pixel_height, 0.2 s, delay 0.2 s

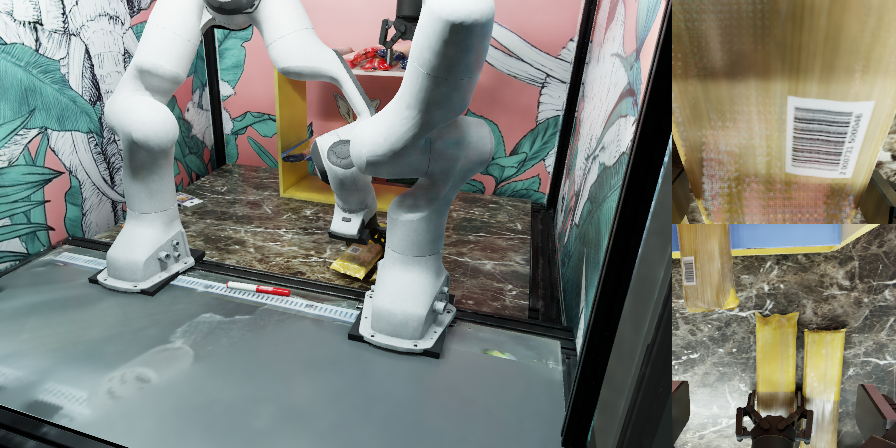R 175 158 1297, -2 100 4, 91 3 -41, 85. L 82 578 1140, 20 87 45, -91 0 41, 85. Camera 598, 0 41 91, 100 0 0

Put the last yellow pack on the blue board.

L369250014501500499494
